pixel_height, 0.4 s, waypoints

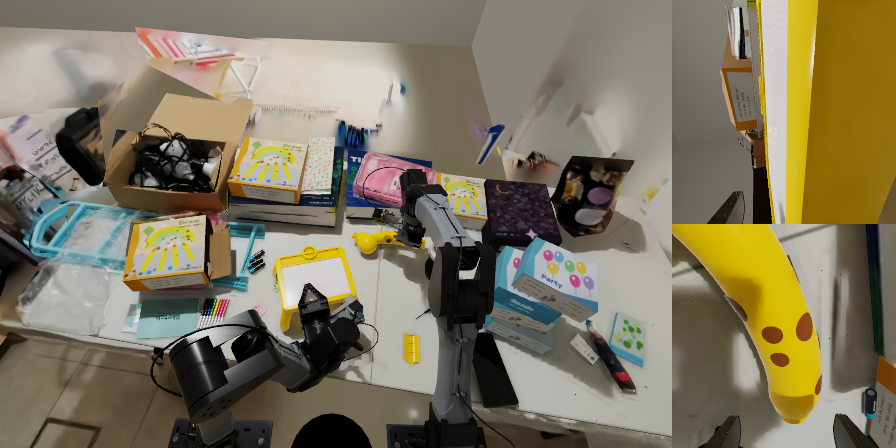R 244 779 572, 18 95 26, 37 -31 88, 55. L -43 762 377, -25 19 95, 5 98 -18, 46. Camera 849, 2 79 62, 100 -3 0

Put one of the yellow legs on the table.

R412226132504518530501 L311286099502503504454
